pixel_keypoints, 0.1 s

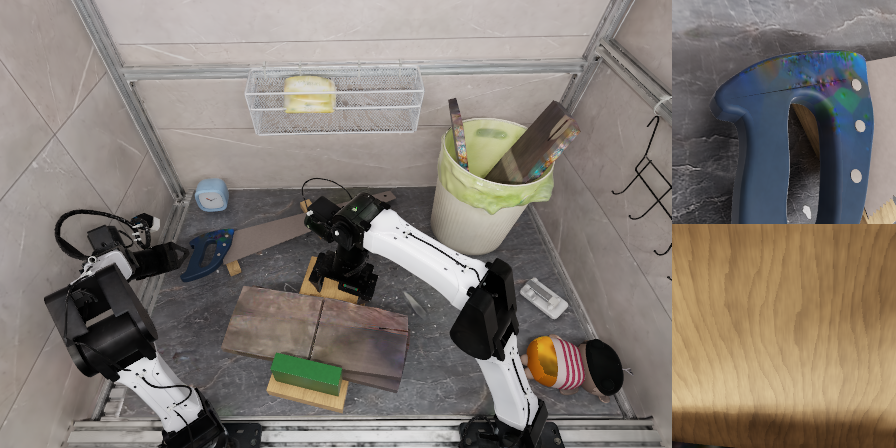R 8 150 786, -15 69 71, 95 31 -10, 84. L -410 81 941, 31 -10 95, 91 -27 -32, 44. Camera 876, -2 -64 -77

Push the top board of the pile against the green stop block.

R513565488481611483531635474 L305561500351543501334551499
